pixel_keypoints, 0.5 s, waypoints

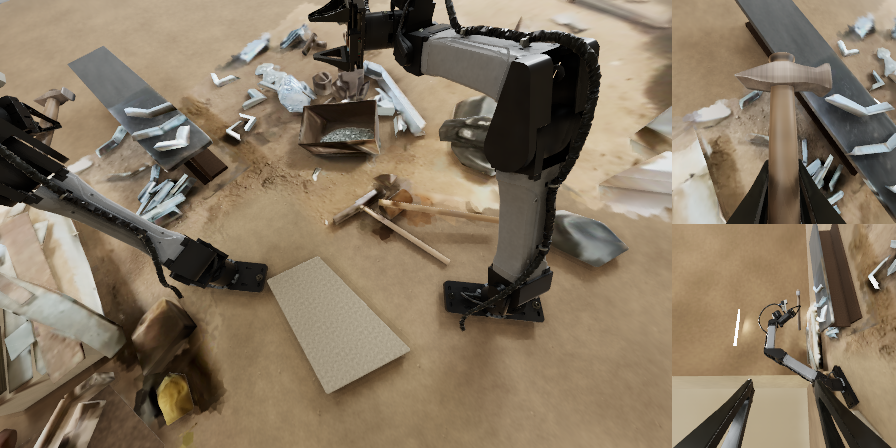R -37 -361 449, -100 9 2, 6 43 90, 63. L -675 -230 544, -1 -26 97, 96 -29 -7, 26. Camera 575, -6 -41 -91

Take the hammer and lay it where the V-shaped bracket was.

R543213499478180494484259505 L195387671255391641244395636
